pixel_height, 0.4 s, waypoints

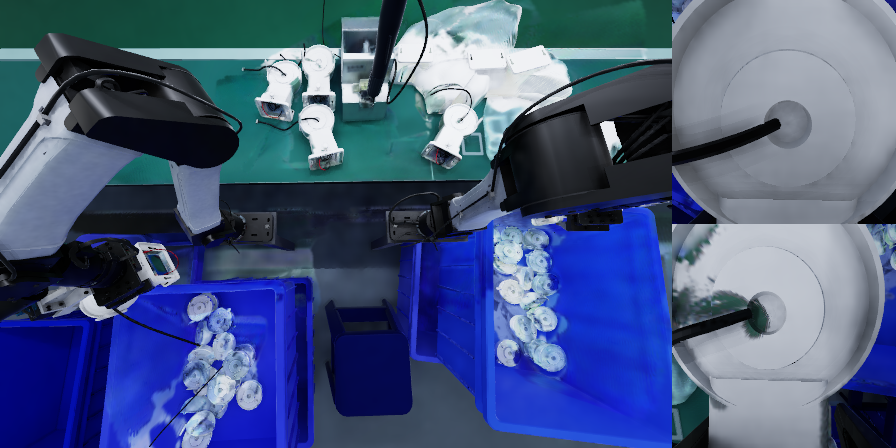R 511 470 126, 24 97 7, 0 7 -100, 77. L -405 473 -27, -18 97 -14, -57 2 82, 63. Camera 961, 1 98 17, 100 -1 0

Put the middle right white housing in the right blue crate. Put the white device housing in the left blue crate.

R571249415500563500458 L186329427501456502458
